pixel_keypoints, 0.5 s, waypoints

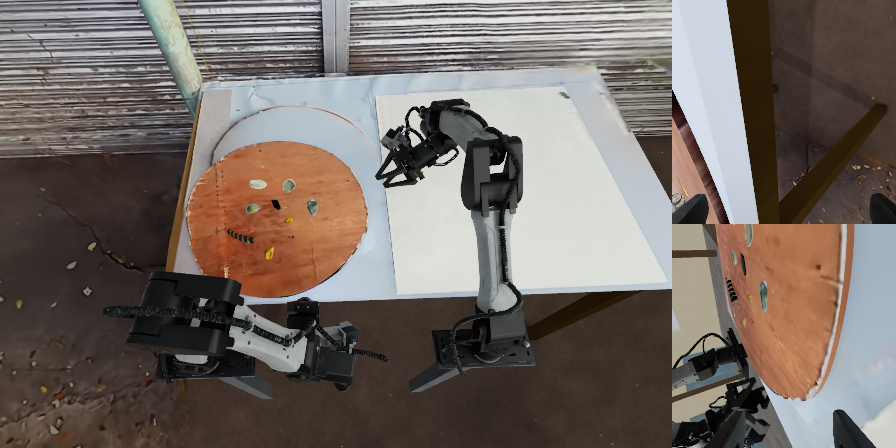R 122 -113 959, -81 51 28, 47 28 84, 50. L -71 221 872, -2 -22 98, 1 98 22, 93. Camera 860, 0 -48 -88

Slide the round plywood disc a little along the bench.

R586389500541422505550436498 L464676471466666477463594469
